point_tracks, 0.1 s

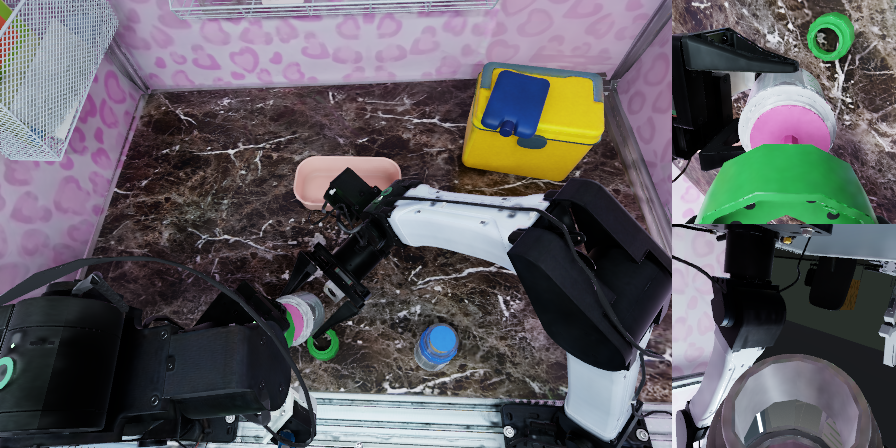R -47 127 559, -70 71 -10, 70 67 -25, 66. L -87 123 445, 28 5 96, -63 76 14, 68. Camera 699, -8 -46 -88
0: (361.3, 252.8, 0.571)
1: (283.0, 291.2, 0.570)
2: (323.9, 334.5, 0.549)
10: (193.0, 362.5, 0.330)
11: (236.4, 359.8, 0.451)
12: (282.8, 303.9, 0.439)

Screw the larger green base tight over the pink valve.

0: (361.2, 252.9, 0.571)
1: (292.5, 301.5, 0.565)
2: (313.6, 323.9, 0.554)
10: (201.4, 362.4, 0.335)
11: (254.8, 350.1, 0.453)
12: (271.7, 314.1, 0.449)
